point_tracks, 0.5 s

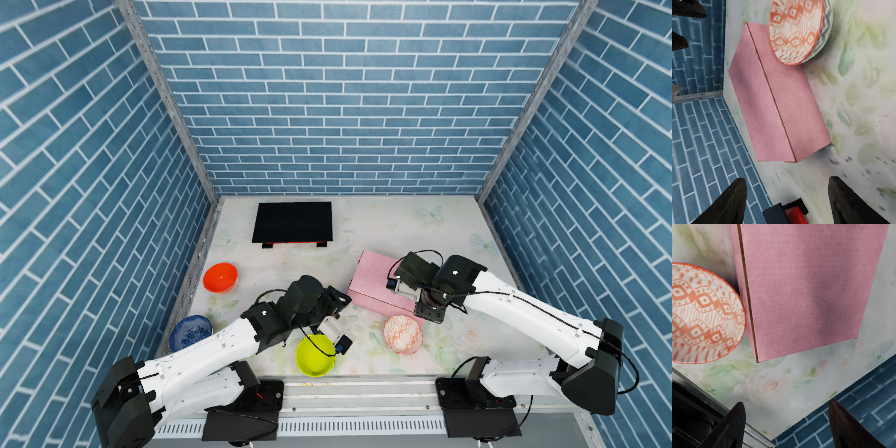R 247 206 755, 16 35 92, 33 -90 29, 59. L 15 222 756, 68 10 73, -50 79 36, 60. Camera 889, 1 -64 -77
0: (435.9, 295.8, 0.644)
1: (425.1, 315.9, 0.744)
2: (432.1, 286.9, 0.766)
10: (308.1, 313.4, 0.668)
11: (334.4, 317.4, 0.770)
12: (349.5, 296.9, 0.741)

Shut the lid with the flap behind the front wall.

0: (441.1, 293.5, 0.629)
1: (427.8, 313.3, 0.730)
2: (435.0, 283.8, 0.752)
10: (306.5, 312.8, 0.665)
11: (333.0, 317.0, 0.767)
12: (348.0, 296.3, 0.739)
